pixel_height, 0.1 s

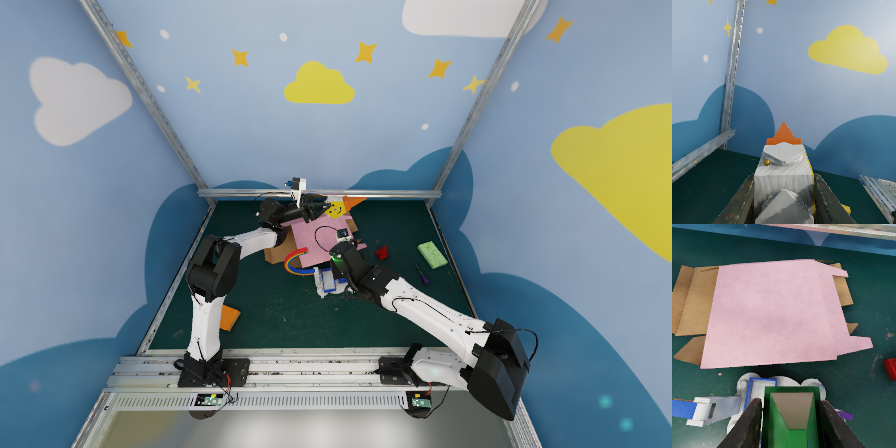R 29 617 358, -21 64 74, 96 1 26, 38. L -21 506 510, 95 -27 14, 8 -22 -97, 38. Camera 800, 1 78 63, 100 -2 0

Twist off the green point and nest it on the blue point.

R344260173507513503494 L326196324492497491462
